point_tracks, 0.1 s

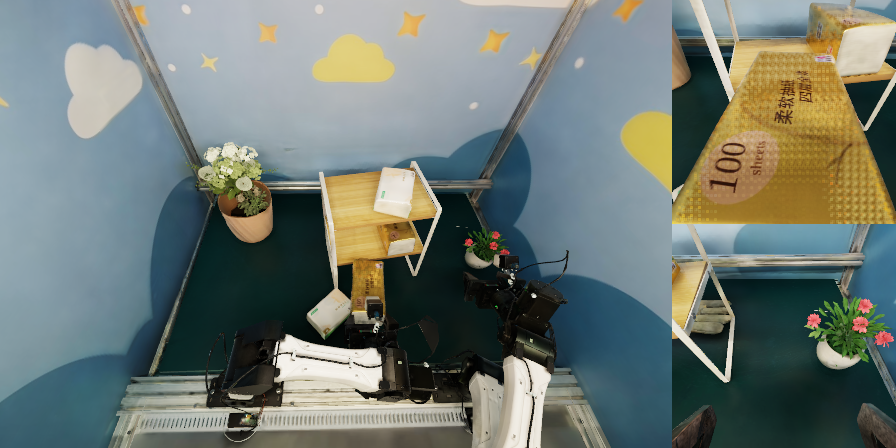R 406 146 751, -1 -43 90, 100 1 2, 92. L 80 228 690, -3 -50 87, 100 -2 2, 76. Camera 875, 2 -63 -78
0: (508.7, 307.8, 0.643)
1: (463.3, 276.8, 0.750)
2: (503.4, 277.1, 0.752)
10: (374.7, 357.7, 0.586)
11: (386.5, 313.5, 0.691)
12: (348.6, 314.4, 0.689)

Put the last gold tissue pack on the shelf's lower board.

0: (508.7, 307.8, 0.643)
1: (463.3, 276.8, 0.750)
2: (503.4, 277.2, 0.752)
10: (373.9, 352.8, 0.583)
11: (377.9, 305.4, 0.680)
12: (355.6, 305.7, 0.677)
